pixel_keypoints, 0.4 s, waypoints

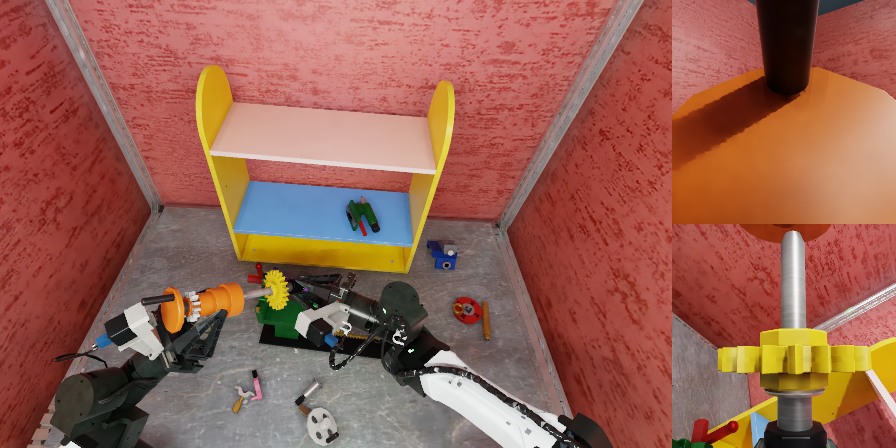R -65 113 634, -92 -34 19, 26 -90 -34, 27. L -186 123 535, 72 -69 2, 58 60 -55, 43. Camera 882, 3 -66 -75

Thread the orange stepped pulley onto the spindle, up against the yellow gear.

R526632500463601493465587507 L322705491378630494373615449
